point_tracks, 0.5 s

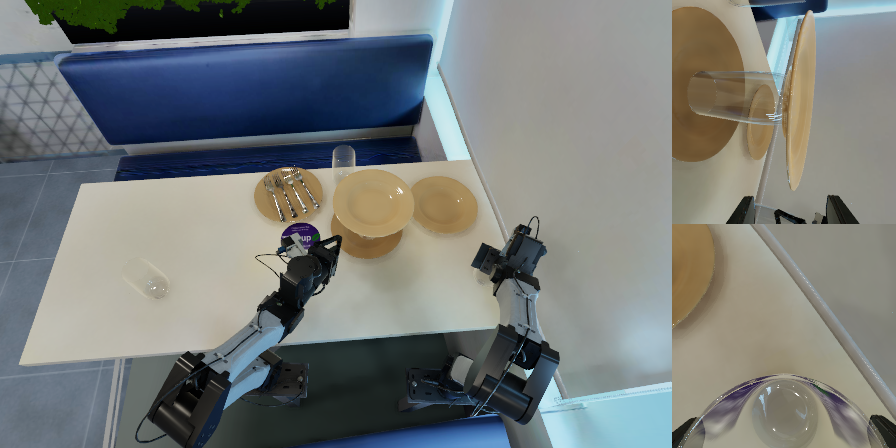R 443 101 974, 30 -9 95, 88 41 -24, 92. L 2 52 914, 51 -60 62, 11 -66 -74, 40. Camera 1003, 0 -51 -86
0: (506.5, 270.9, 0.860)
1: (479.6, 252.5, 0.987)
2: (520.5, 270.4, 0.961)
10: (310.7, 277.0, 0.839)
11: (338.0, 236.8, 0.891)
12: (335.3, 251.5, 0.936)

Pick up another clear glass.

0: (506.0, 270.4, 0.866)
1: (490.1, 257.0, 0.986)
2: (508.2, 265.0, 0.974)
10: (310.6, 277.0, 0.840)
11: (338.0, 236.7, 0.891)
12: (335.3, 251.5, 0.936)
